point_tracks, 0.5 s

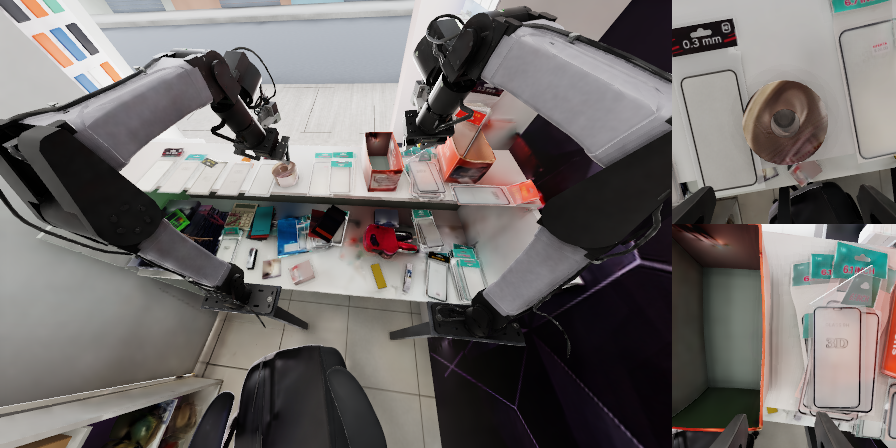R 206 -207 496, 2 16 99, 100 -5 -2, 44. L -184 -190 541, 15 23 96, 96 20 -20, 92. Camera 803, -5 -54 -84
0: (437.2, 111.3, 0.378)
1: (401.9, 146.2, 0.497)
2: (426.4, 144.8, 0.495)
10: (246.9, 128.0, 0.425)
11: (289.8, 160.7, 0.530)
12: (255.0, 155.6, 0.552)

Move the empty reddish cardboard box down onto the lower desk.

0: (425.1, 107.2, 0.388)
1: (393.6, 141.6, 0.507)
2: (417.6, 140.1, 0.506)
10: (247.6, 129.5, 0.428)
11: (289.8, 162.1, 0.533)
12: (255.0, 156.9, 0.554)
